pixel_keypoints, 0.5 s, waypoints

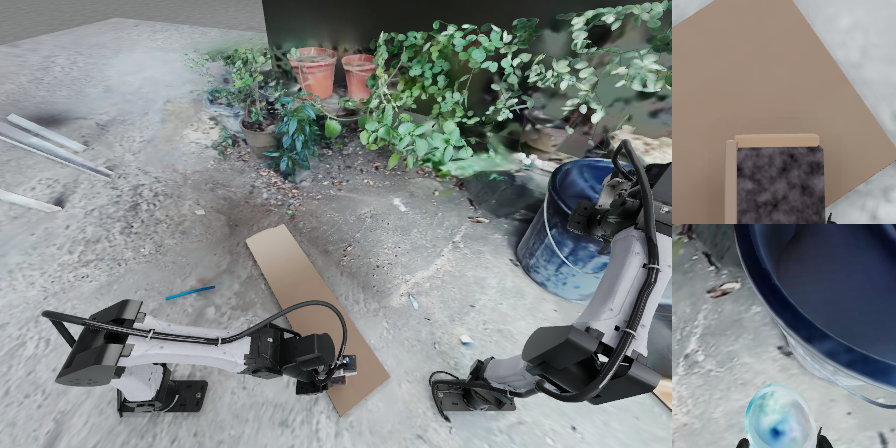R 576 -5 612, 39 -2 92, 87 35 -36, 27. L -20 378 656, 48 58 66, 1 75 -67, 38. Camera 823, 2 -67 -74

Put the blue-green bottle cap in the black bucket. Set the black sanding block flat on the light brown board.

R801467511765465498784475500 L481680548506714548505684535
